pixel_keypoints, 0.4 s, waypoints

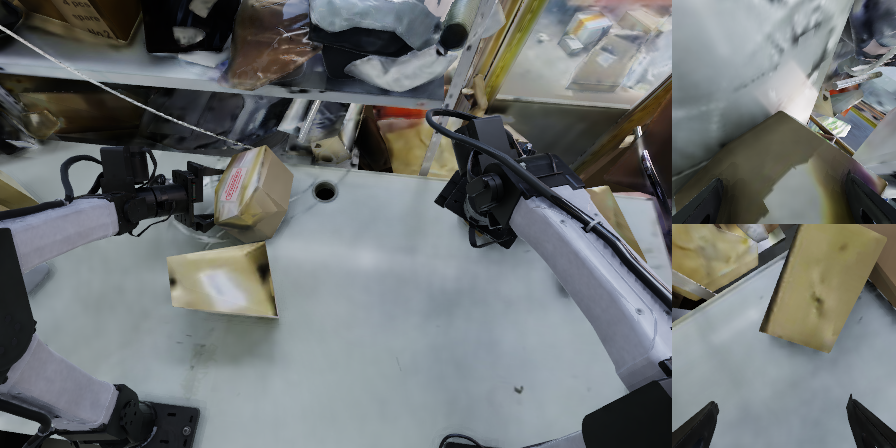R 252 -19 624, 29 8 95, 77 56 -29, 91. L -236 -62 729, 66 -18 73, 10 -94 -32, 87. Camera 700, 0 -42 -91

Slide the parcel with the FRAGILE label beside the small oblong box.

R631503488599482491664517482 L358469494410420504412490496
